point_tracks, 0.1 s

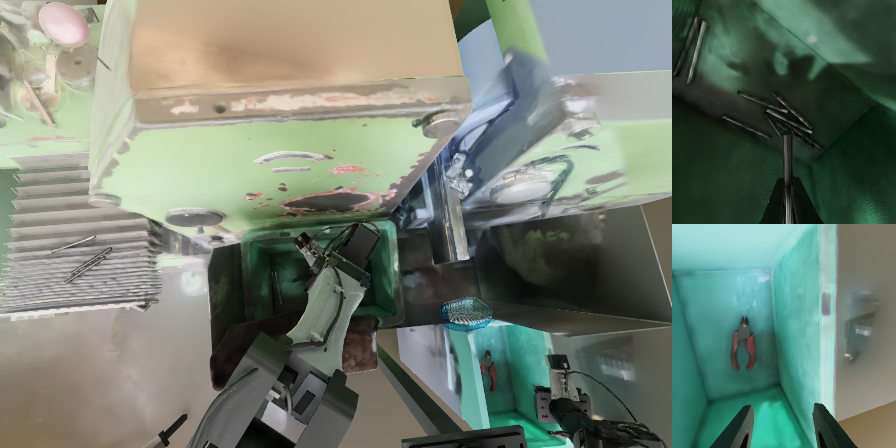R 517 403 748, 24 1 97, 97 -6 -24, 45. L -6 125 692, -5 18 98, 75 -64 16, 6. Camera 859, 5 -19 -98
0: (571.7, 418.5, 0.631)
1: (532.0, 387.8, 0.756)
2: (562.0, 389.6, 0.740)
10: (336.2, 278.9, 0.574)
11: (337.6, 275.2, 0.694)
12: (329.1, 282.8, 0.690)

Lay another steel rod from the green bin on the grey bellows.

0: (572.5, 418.5, 0.632)
1: (532.7, 387.8, 0.756)
2: (563.3, 389.5, 0.740)
10: (317.8, 279.3, 0.488)
11: (321.8, 277.8, 0.607)
12: (313.7, 284.0, 0.604)
